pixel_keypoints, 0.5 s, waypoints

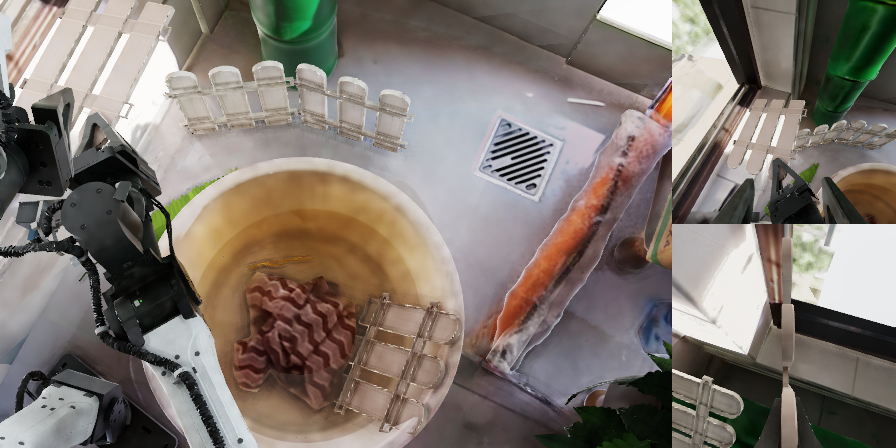R -270 -111 817, -35 -83 44, -29 -35 -89, 7. L -258 -108 618, 8 -66 74, 99 10 -1, 48. Camera 1016, 0 -24 -97

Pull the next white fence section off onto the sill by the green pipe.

R281473510267352508257340516 L143443500238319500167308500
